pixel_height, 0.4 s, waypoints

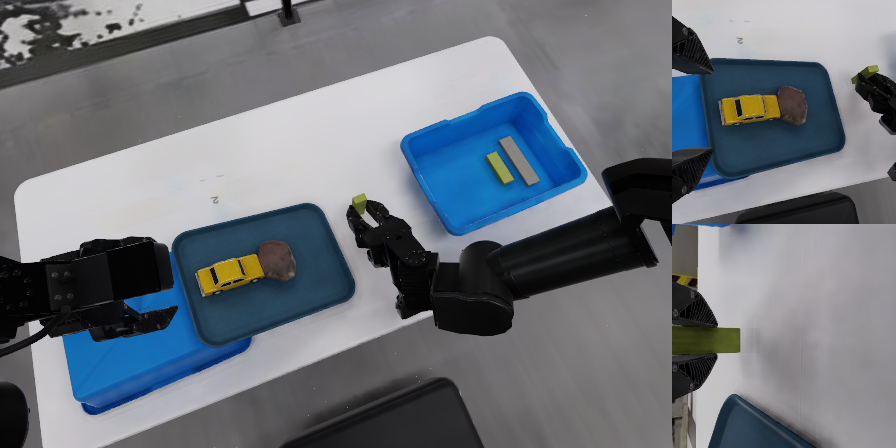R 51 762 313, -31 62 72, -92 -1 -39, 25. L -228 537 118, 21 94 27, 21 22 -95, 65. Camera 817, 0 94 35, 100 0 0

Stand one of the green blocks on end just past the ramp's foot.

R360214042500500500475 L163283280500500500501
